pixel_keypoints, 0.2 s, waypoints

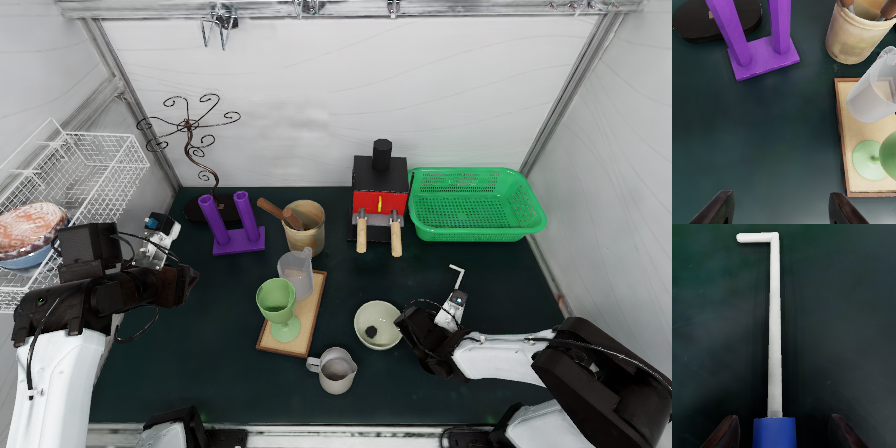R 268 242 810, 41 -12 90, 86 39 -34, 53. L -297 96 623, 15 -2 99, 98 16 -14, 56. Camera 792, -1 -65 -76

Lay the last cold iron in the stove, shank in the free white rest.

R602684482594638486626663480 L297595500362580501328570499
